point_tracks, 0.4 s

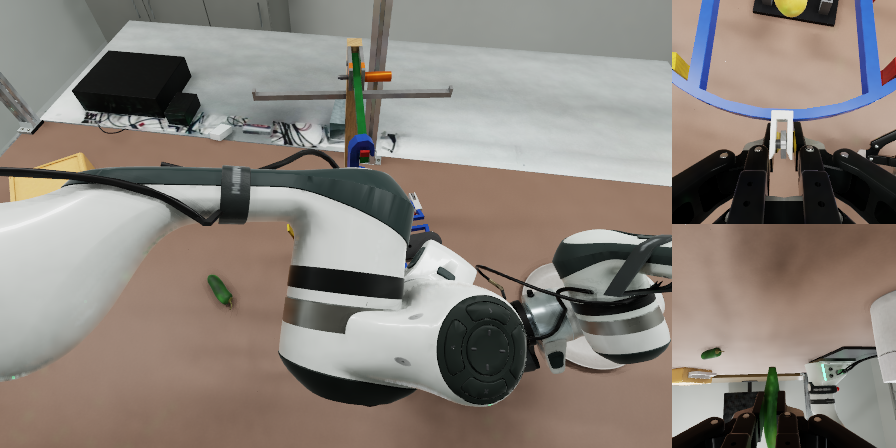R 173 224 670, -90 33 28, 11 80 -59, 14. L 67 131 582, -8 14 99, 98 -17 11, 18. Camera 839, 0 -57 -82
0: (496.6, 329.3, 0.637)
1: (427.4, 336.5, 0.680)
2: (432.3, 355.0, 0.660)
10: (396.5, 313.5, 0.464)
11: (389.6, 303.7, 0.584)
12: (366.5, 308.2, 0.580)

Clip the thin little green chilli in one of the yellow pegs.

0: (458.6, 347.0, 0.671)
1: (392.7, 343.3, 0.697)
2: (393.3, 353.5, 0.683)
10: (396.7, 313.3, 0.464)
11: (384.3, 304.6, 0.583)
12: (371.9, 307.0, 0.581)
